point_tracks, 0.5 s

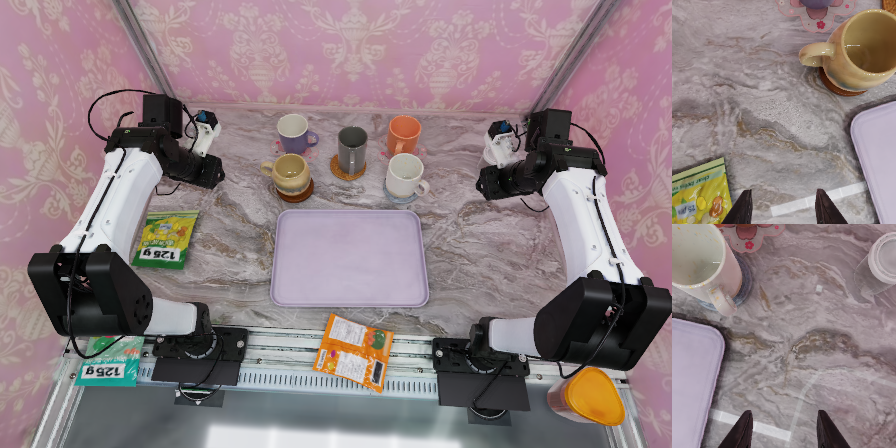R 332 -86 778, -10 1 100, 98 -19 10, 38. L -275 -111 797, 16 4 99, 95 27 -16, 39. Camera 841, 0 -49 -87
0: (523.0, 176.6, 0.659)
1: (476.3, 186.8, 0.775)
2: (501.5, 182.0, 0.781)
10: (180.5, 162.7, 0.679)
11: (223.9, 177.2, 0.792)
12: (200.3, 170.6, 0.802)

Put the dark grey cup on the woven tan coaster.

done
